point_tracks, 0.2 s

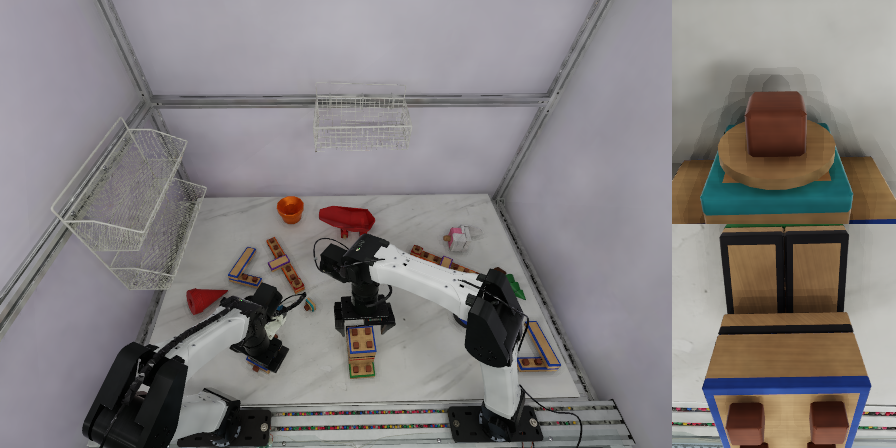R 64 255 770, 2 82 57, 100 -5 4, 87. L -188 343 837, -1 66 75, 90 33 -27, 87. Camera 878, 0 -65 -76
0: (364.7, 295.9, 0.702)
1: (340.5, 332.7, 0.768)
2: (385.4, 329.9, 0.773)
10: (254.9, 338.7, 0.747)
11: (280.9, 366.3, 0.822)
12: (245.7, 348.0, 0.851)

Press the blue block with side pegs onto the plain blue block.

0: (364.8, 296.0, 0.703)
1: (340.6, 332.8, 0.768)
2: (385.5, 329.9, 0.773)
10: (255.5, 337.7, 0.749)
11: (281.8, 364.6, 0.826)
12: (246.6, 346.7, 0.854)
